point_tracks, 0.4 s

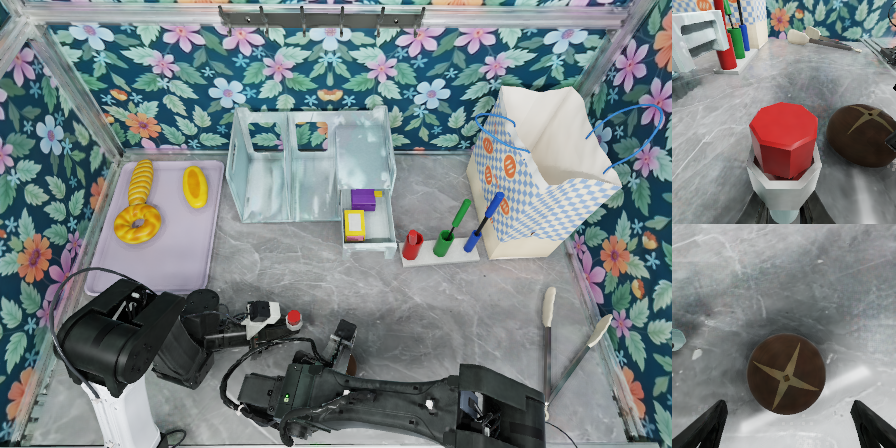R -4 279 754, 19 7 98, 91 35 -21, 92. L -89 207 822, 95 -4 30, 20 83 -52, 21. Camera 853, 1 -53 -85
0: (318.6, 396.0, 0.637)
1: (306.9, 361.1, 0.766)
2: (361.6, 386.7, 0.743)
10: (231.1, 333.2, 0.786)
11: (293.5, 336.1, 0.811)
12: (290.7, 316.5, 0.832)

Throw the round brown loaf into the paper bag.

0: (320.2, 392.2, 0.652)
1: (307.5, 358.6, 0.781)
2: (361.8, 382.9, 0.759)
10: (231.3, 332.3, 0.783)
11: (293.5, 332.6, 0.811)
12: (291.4, 318.0, 0.827)
